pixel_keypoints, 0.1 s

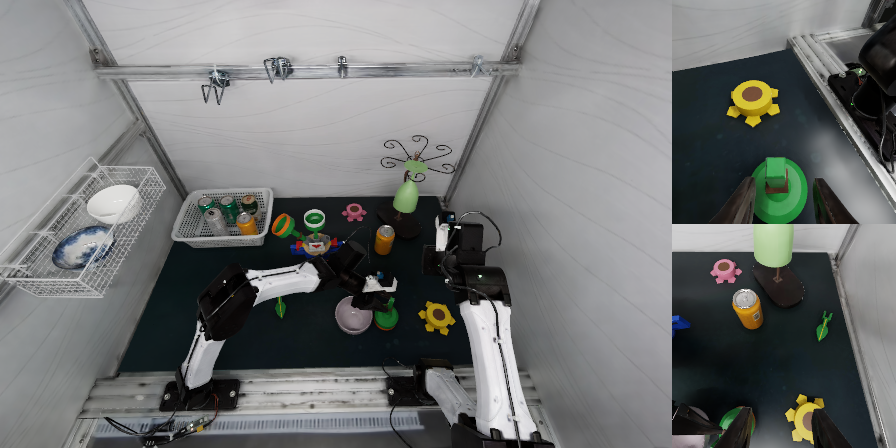R 256 80 713, 5 -9 100, 100 4 -5, 41. L 144 228 798, 82 53 19, -32 72 -62, 40. Camera 882, 0 -65 -76

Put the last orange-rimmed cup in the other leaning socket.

R614562500584545500611547500 L519586502550630502554599508
